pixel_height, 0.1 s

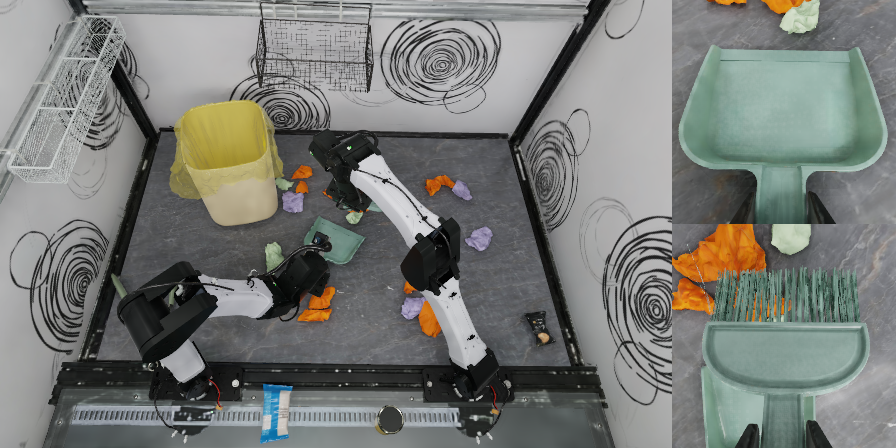R 61 839 554, 14 96 24, 87 -1 -49, 24. L -28 947 437, 31 66 69, 90 4 -44, 26. Camera 986, 2 86 51, 100 -2 0

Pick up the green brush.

R353201155501499503486 L322264045500504496485
